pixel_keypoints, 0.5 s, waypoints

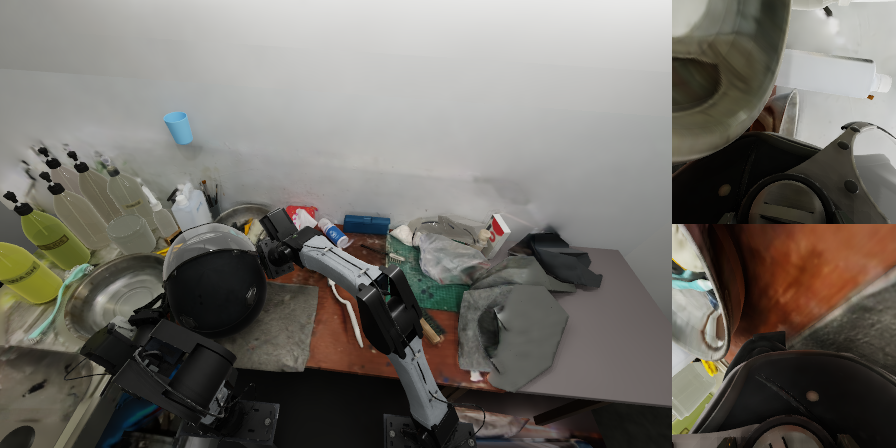R -201 111 848, -55 30 78, 38 92 -8, 47. L -437 204 764, -8 -55 83, -7 -83 -55, 47. Camera 837, 3 -68 -73

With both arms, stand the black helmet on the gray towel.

R448544510430551508433562512 L311682500331614515335624484
